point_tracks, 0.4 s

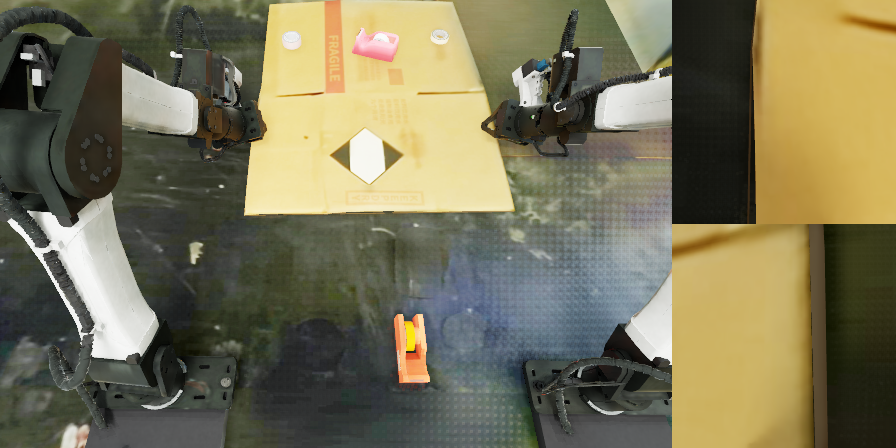R 321 -200 753, -32 -16 93, 93 13 35, 28. L -163 -194 743, 27 -18 95, 94 -17 -30, 28. Camera 596, 2 -46 -89
0: (541.3, 121.1, 0.642)
1: (482.8, 124.3, 0.745)
2: (500.9, 129.4, 0.762)
10: (222.6, 123.6, 0.629)
11: (266.4, 125.6, 0.736)
12: (245.8, 131.5, 0.750)

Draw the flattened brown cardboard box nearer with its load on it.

0: (536.6, 154.1, 0.605)
1: (469.5, 156.6, 0.700)
2: (485.6, 161.9, 0.722)
10: (230.1, 149.4, 0.600)
11: (281.5, 151.8, 0.699)
12: (261.8, 156.5, 0.719)
